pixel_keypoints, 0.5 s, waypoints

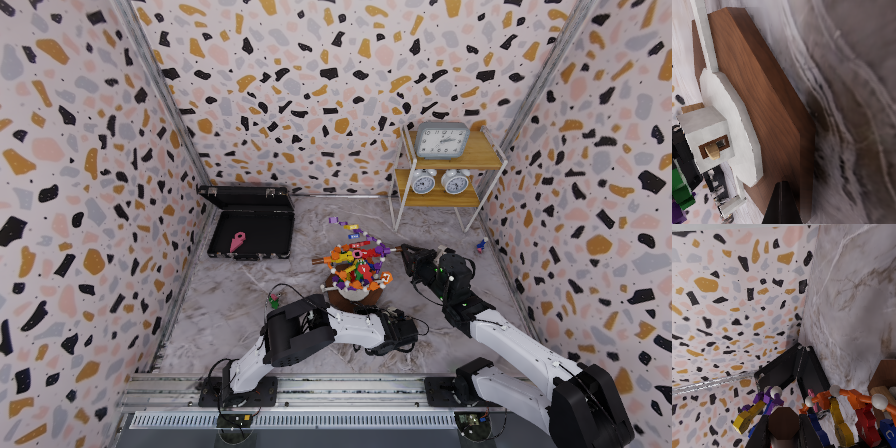R 201 76 813, -42 -51 75, 3 82 58, 15. L 76 275 885, -20 -17 96, 9 98 19, 0. Camera 879, 2 -64 -77

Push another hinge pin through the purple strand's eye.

R592581497563537497562546491 L535661507523638507522629508
